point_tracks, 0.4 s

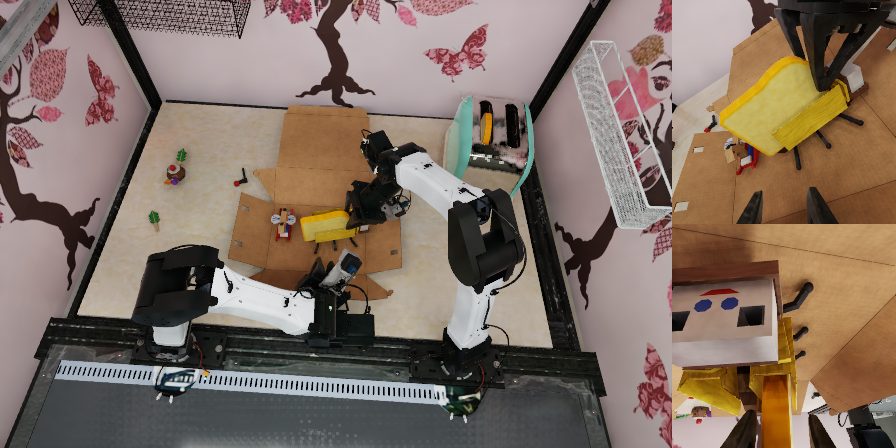R 31 -9 947, -52 50 70, 21 86 -46, 32. L -27 88 867, 1 -65 76, 81 45 37, 27. Camera 915, 2 -50 -87
0: (378.7, 192.4, 0.864)
1: (346.7, 210.9, 0.959)
2: (351.6, 229.5, 0.935)
10: (321.6, 308.5, 0.775)
11: (332.6, 268.4, 0.875)
12: (315.0, 259.6, 0.858)

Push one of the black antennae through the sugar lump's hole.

0: (383.9, 187.9, 0.850)
1: (350.9, 207.2, 0.946)
2: (356.1, 226.1, 0.921)
10: (321.6, 308.4, 0.775)
11: (332.5, 268.3, 0.875)
12: (315.1, 259.6, 0.858)
